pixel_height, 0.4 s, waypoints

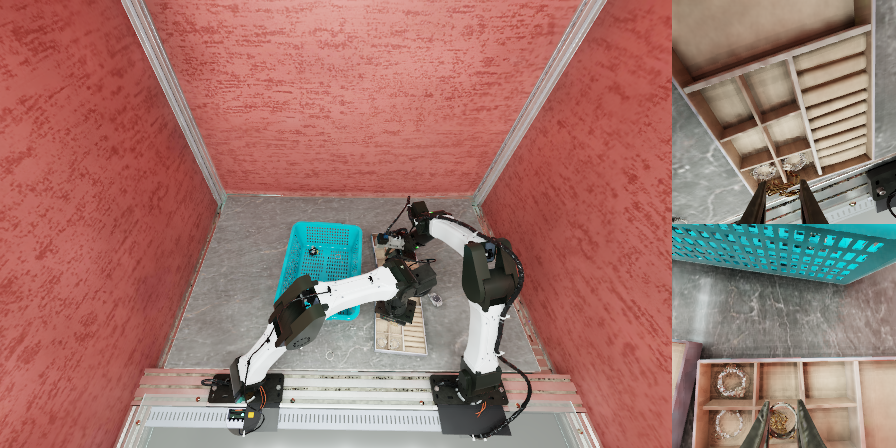R 191 819 520, -56 83 1, -5 -4 100, 21. L 176 799 288, 13 99 -7, 92 -14 -37, 25. Camera 880, 0 77 63, 100 0 0

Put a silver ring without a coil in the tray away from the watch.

R385258053500499493496 L397324056503494499494
